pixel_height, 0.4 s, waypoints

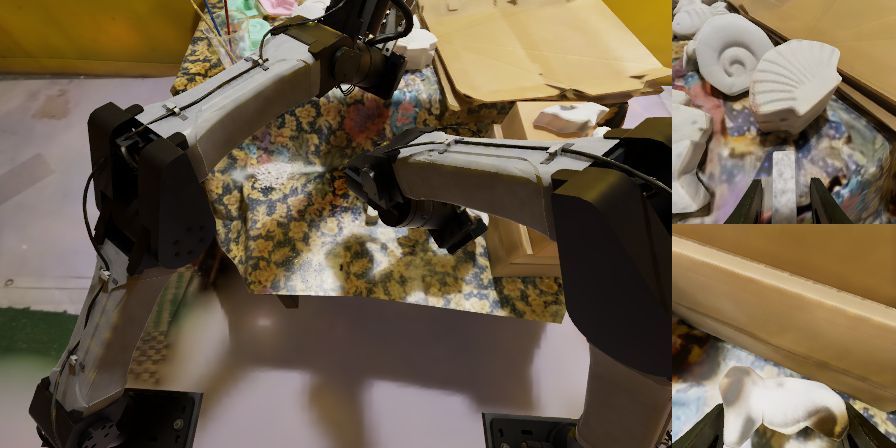R 206 494 262, 74 62 26, 37 -6 -93, 74. L 81 410 501, 46 63 62, 80 1 -60, 34. Camera 551, -2 90 44, 100 3 0

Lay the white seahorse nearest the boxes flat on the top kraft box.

R466209067504501504494 L388071146500500499501
